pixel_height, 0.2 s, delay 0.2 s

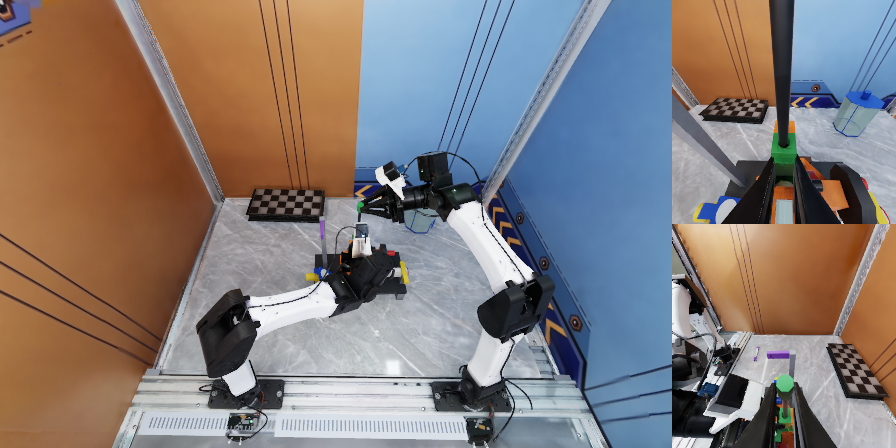R 71 517 489, -97 22 -2, -2 0 100, 16. L 59 649 474, -1 24 97, 100 0 1, 18. Camera 897, -1 77 64, 100 1 0

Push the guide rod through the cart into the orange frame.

R366208373501500499484 L358242248500500500482
